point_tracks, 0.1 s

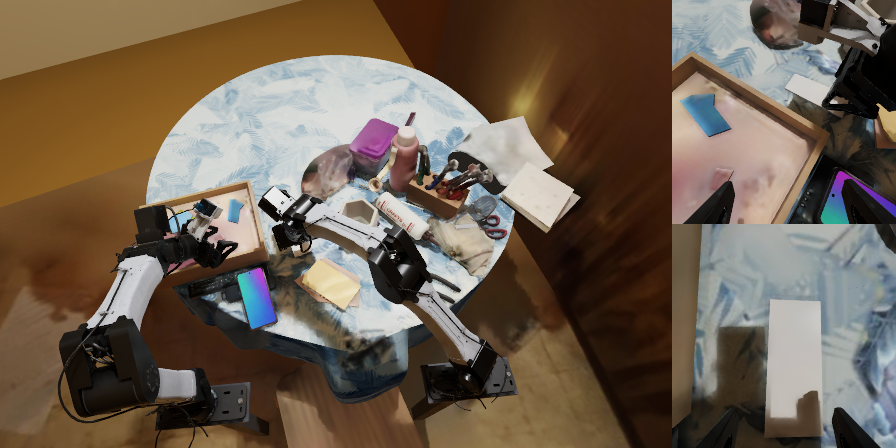R -114 36 1042, -13 21 97, 93 -32 19, 66. L -281 36 929, 53 -16 84, 77 50 -39, 74. Camera 942, -2 -54 -84
0: (296.6, 228.6, 0.925)
1: (280.8, 242.0, 1.033)
2: (309.8, 232.0, 1.050)
10: (181.6, 248.4, 0.829)
11: (236.1, 248.1, 0.910)
12: (211.5, 228.7, 0.947)

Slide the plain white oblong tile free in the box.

0: (301.3, 229.0, 0.940)
1: (283.5, 241.8, 1.046)
2: (312.2, 232.8, 1.065)
10: (181.6, 248.5, 0.828)
11: (236.1, 248.1, 0.910)
12: (211.6, 228.8, 0.947)
